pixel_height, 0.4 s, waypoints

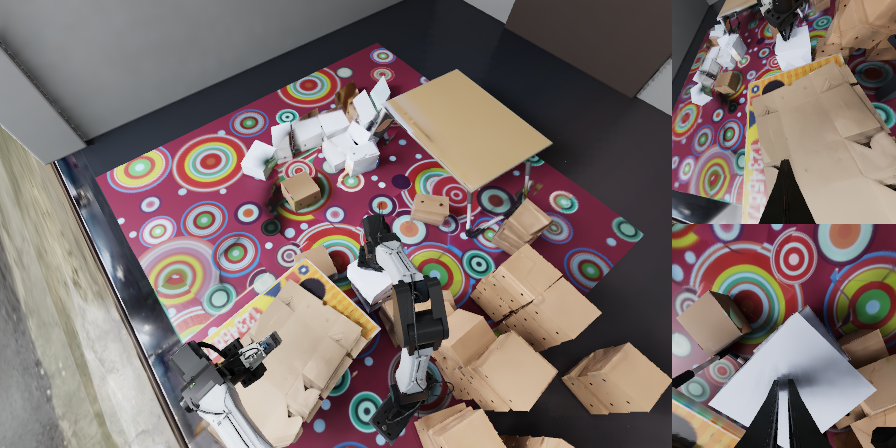R 116 1027 462, -1 97 23, 99 5 -14, 11. L -180 894 183, 42 67 61, 59 31 -74, 0. Camera 1260, 0 86 51, 100 0 0

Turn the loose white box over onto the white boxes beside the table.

R372267214496501496499 L258346369507506504500
